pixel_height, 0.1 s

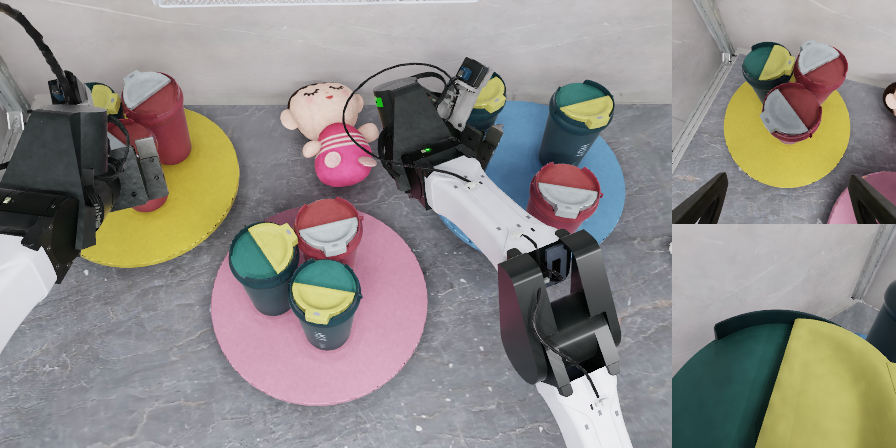R 181 750 628, 59 37 72, 77 1 -63, 93. L -289 631 453, -18 67 72, 97 -1 25, 93. Camera 866, -2 86 51, 100 2 0

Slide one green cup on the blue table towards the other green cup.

R469118108499499500501 L107169236500500500501
